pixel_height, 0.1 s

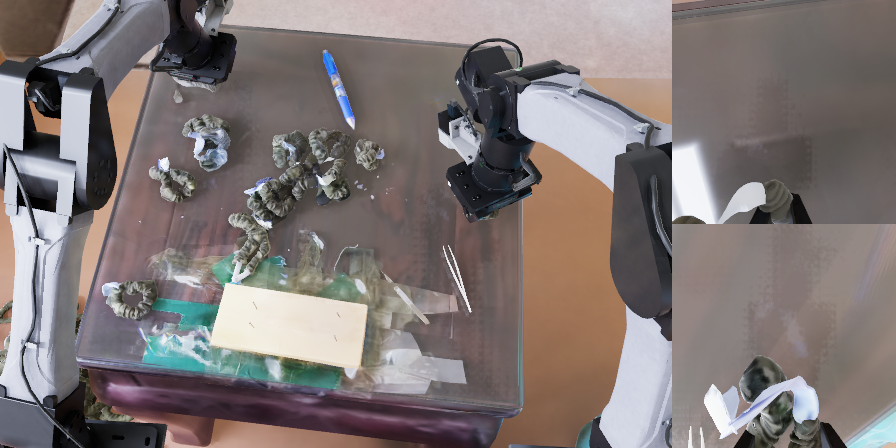R 195 814 420, 0 100 -2, 90 1 44, 34. L -182 817 646, 14 95 29, 96 -7 -26, 11. Camera 843, 0 90 44, 100 0 0

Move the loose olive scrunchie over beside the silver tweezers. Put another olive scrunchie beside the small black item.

R484210014500502500499 L221070022504502498497
